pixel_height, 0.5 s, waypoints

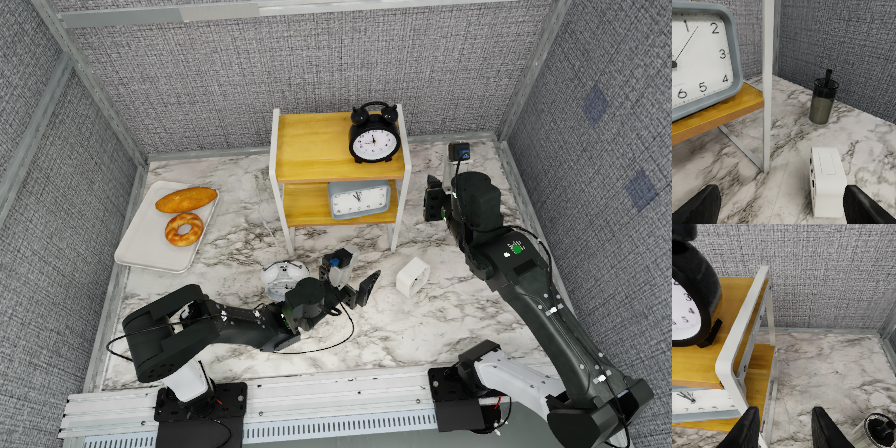R 186 634 505, -12 35 93, 99 1 12, 33. L 41 822 420, 69 13 71, 72 -7 -69, 76. Camera 997, -2 84 54, 100 2 0

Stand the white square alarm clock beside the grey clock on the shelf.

R490227250487498494501 L396288102505510492499
